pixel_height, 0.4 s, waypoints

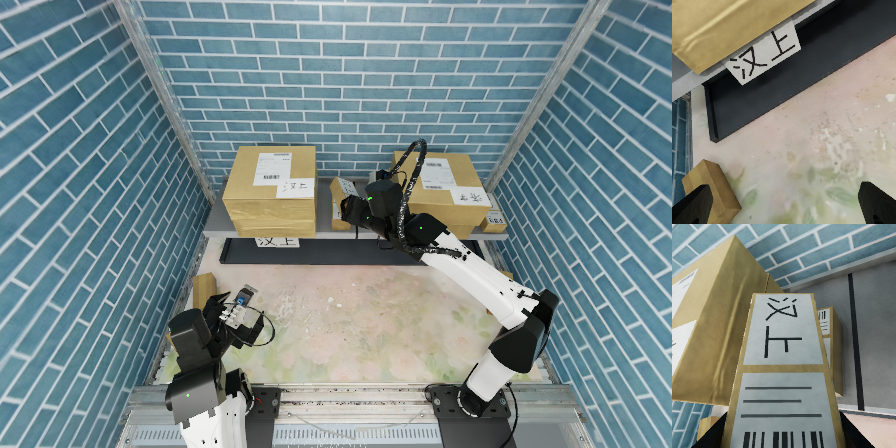R 57 539 509, -40 48 78, 86 50 13, 62. L -221 670 285, 17 49 86, 86 34 -37, 93. Camera 881, 1 77 64, 100 -2 0

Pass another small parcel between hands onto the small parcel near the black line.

R345198315523517444460 L216327183460442481501
